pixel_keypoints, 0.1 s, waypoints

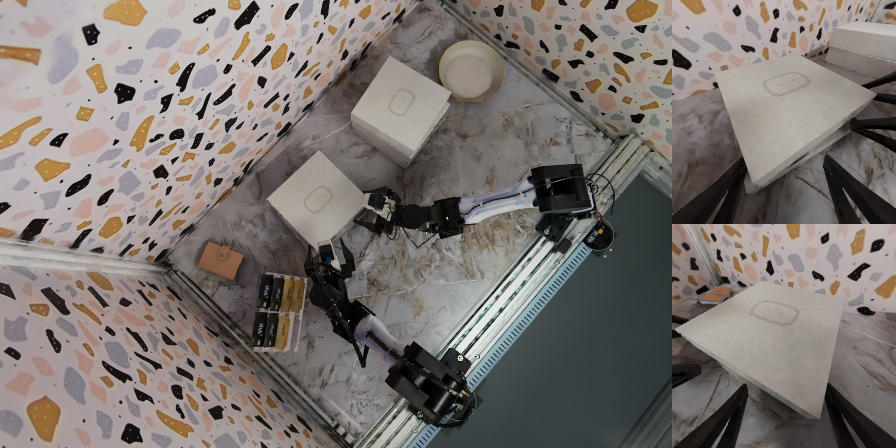R 72 -44 1109, -87 -21 45, 30 -94 15, 79. L -26 60 1095, -19 -82 54, 98 -21 1, 80. Camera 1164, 0 -16 -99

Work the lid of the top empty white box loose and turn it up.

R582485496536519489537460494 L529604489531533489494557488
